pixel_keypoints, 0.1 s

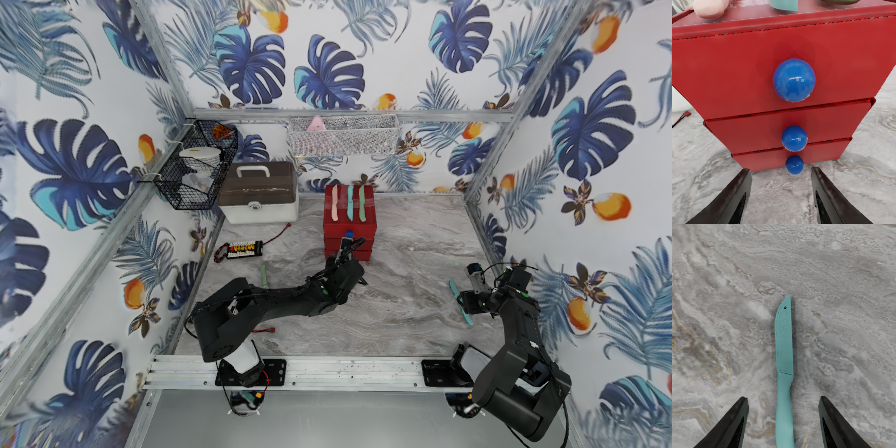R 438 249 834, -6 20 98, 99 -11 9, 53. L 27 106 841, 12 -49 87, 99 16 -5, 49. Camera 862, 0 -63 -77

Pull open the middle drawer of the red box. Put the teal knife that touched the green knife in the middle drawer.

R654619507618614505640608508 L507582514522547508499543511
